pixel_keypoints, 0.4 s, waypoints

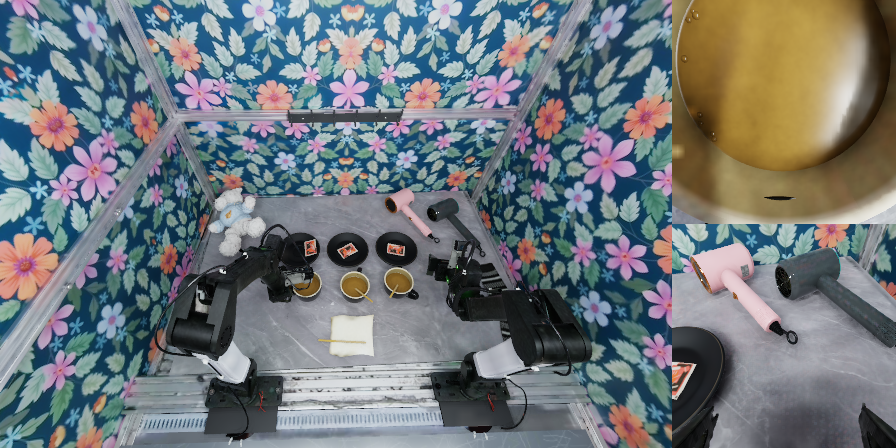R 375 119 935, 8 -44 89, 99 10 -3, 96. L -165 228 903, 19 58 79, 28 74 -61, 49. Camera 876, 0 -64 -77

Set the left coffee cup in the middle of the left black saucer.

R620584500 L437579500451607514450596487
